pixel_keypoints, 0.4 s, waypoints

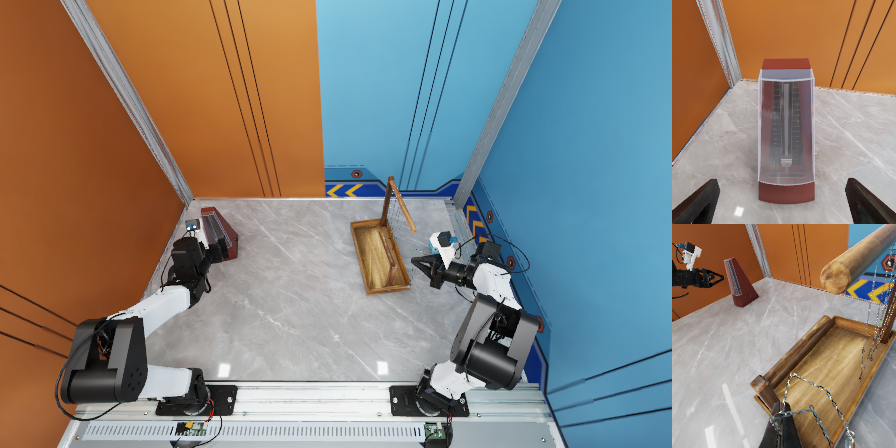R 231 108 824, -81 -22 54, 58 -45 68, 1. L -408 52 905, -18 -47 86, 98 -15 13, 92. Camera 881, -1 -64 -77

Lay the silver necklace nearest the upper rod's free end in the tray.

R623575489578555490580551483 L365557500393520501353528499
